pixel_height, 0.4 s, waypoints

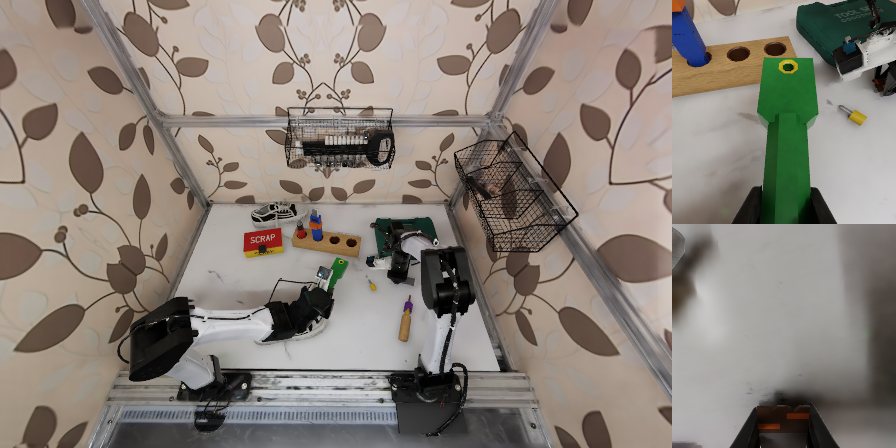R 214 895 473, 6 100 -1, 30 -1 95, 29. L -38 790 377, 37 55 75, 90 -1 -44, 28. Camera 912, -1 77 63, 100 1 0

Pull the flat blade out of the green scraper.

R396278017500500502517 L327290122500500500472
